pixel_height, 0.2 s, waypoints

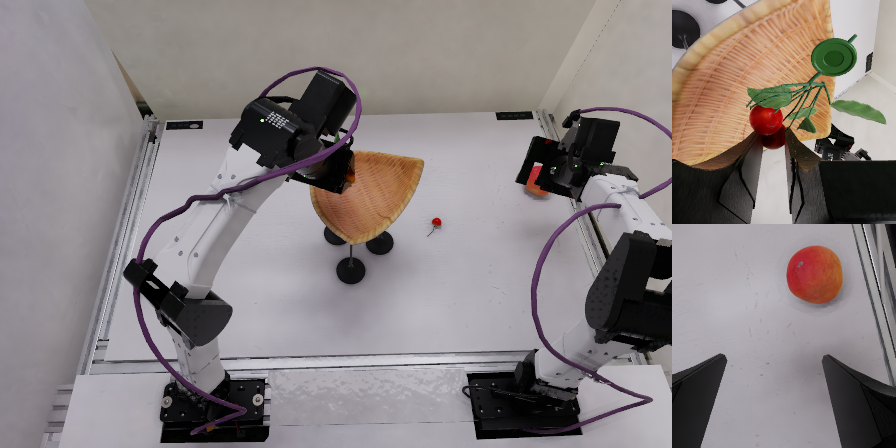R 440 749 538, 11 71 69, 95 12 -27, 87. L 1 576 427, 15 87 46, 33 -48 81, 20. Camera 888, -2 87 50, 100 2 0

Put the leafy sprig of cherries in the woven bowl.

R547181123495498489501 L354170308504497499480
